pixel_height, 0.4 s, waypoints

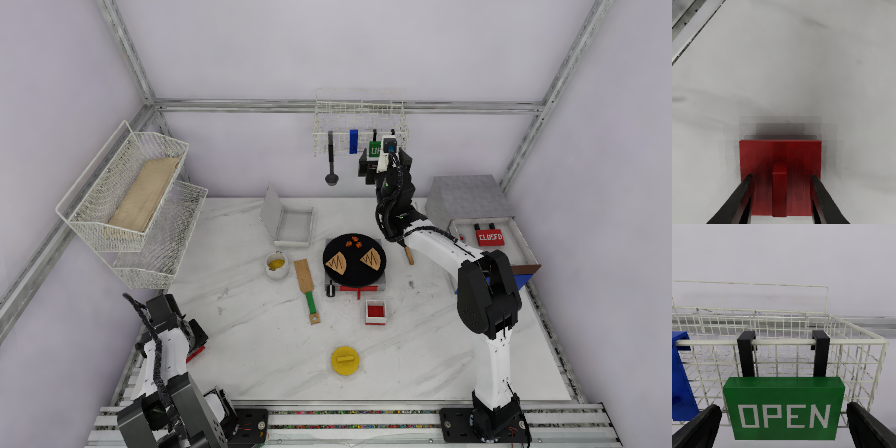R 134 541 720, -1 -14 99, 100 -3 1, 91. L -381 858 304, -24 94 24, 71 0 71, 37. Camera 890, 1 76 65, 100 -1 0

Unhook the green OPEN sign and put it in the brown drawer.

R383152349500500500473 L188345032500500500499
